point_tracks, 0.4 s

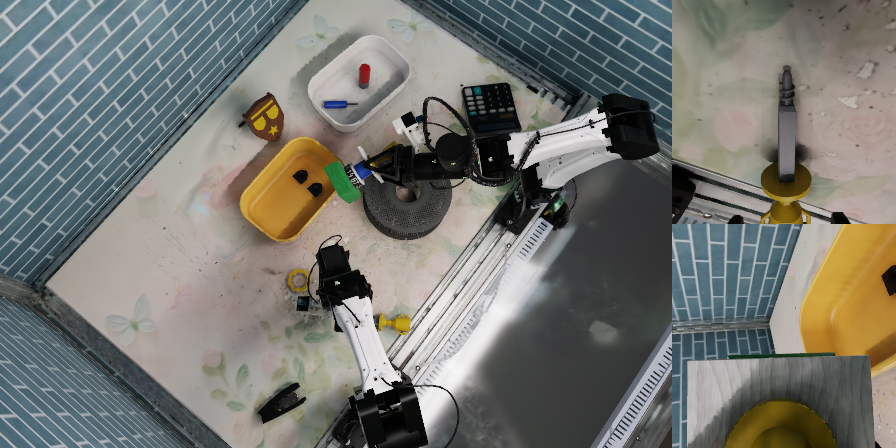R 80 -113 1301, -95 2 30, 30 18 94, 69. L 49 189 1327, 19 29 94, 11 -96 27, 39. Camera 1417, 0 -27 -96
0: (432.6, 166.2, 1.264)
1: (369.1, 163.4, 1.259)
2: (379.8, 174.6, 1.343)
10: (349.7, 304.5, 1.214)
11: (360.6, 299.9, 1.335)
12: (357.8, 328.0, 1.319)

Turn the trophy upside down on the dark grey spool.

0: (433.9, 162.2, 1.242)
1: (372.0, 159.2, 1.238)
2: (374.4, 166.4, 1.285)
10: (349.7, 304.4, 1.214)
11: (360.5, 300.0, 1.335)
12: (357.8, 327.9, 1.319)
